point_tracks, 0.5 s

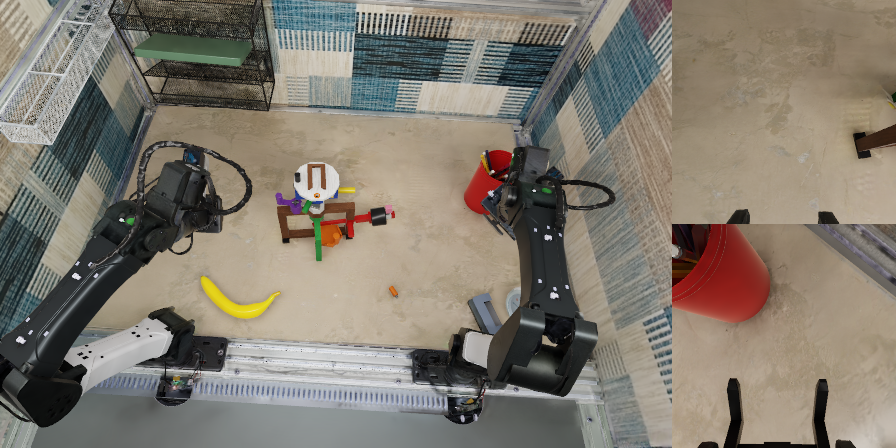R 366 -21 890, 25 7 96, 62 76 -22, 51. L -253 -36 826, 6 -21 98, 100 6 -5, 31. Camera 946, 2 -49 -87
0: (514.8, 208.3, 0.774)
1: (494.1, 201.8, 0.898)
2: (517.5, 226.6, 0.882)
10: (184.3, 218.0, 0.709)
11: (221.9, 207.0, 0.825)
12: (197.0, 205.5, 0.827)

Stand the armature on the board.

0: (513.3, 202.8, 0.714)
1: (487.0, 191.0, 0.831)
2: (498.2, 201.2, 0.832)
10: (171.2, 214.8, 0.718)
11: (212.0, 209.2, 0.834)
12: (187.6, 205.8, 0.838)
